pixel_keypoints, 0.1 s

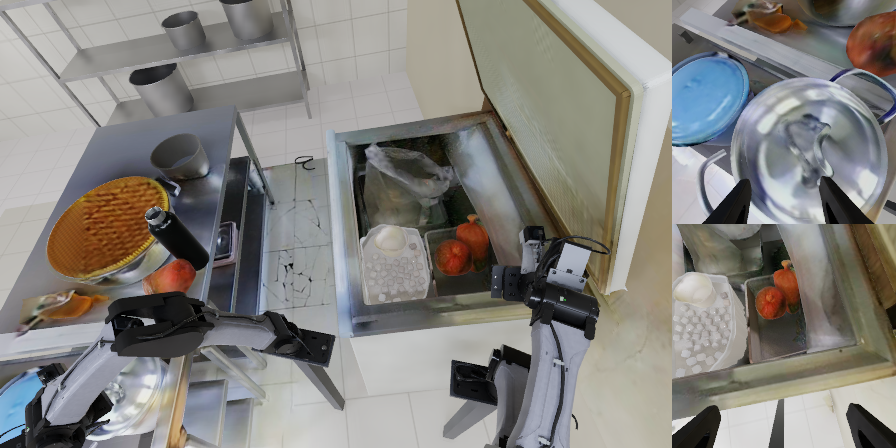R 394 113 745, 18 -6 98, 98 2 -18, 92. L -557 385 766, -47 4 88, 77 -48 43, 51. Camera 1243, -14 -59 -80

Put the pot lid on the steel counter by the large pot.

R703598500653576500709580500 L252789517281731514254762528
